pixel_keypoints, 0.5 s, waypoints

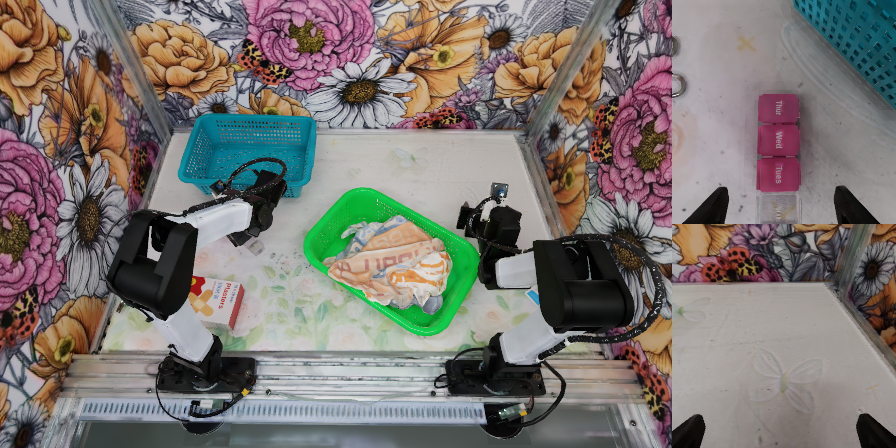R 374 -40 967, 22 -59 78, 98 13 -17, 92. L -240 1 974, -43 7 90, 69 -62 37, 64. Camera 888, 0 -55 -84

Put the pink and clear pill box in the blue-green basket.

L416495498416489496392516496
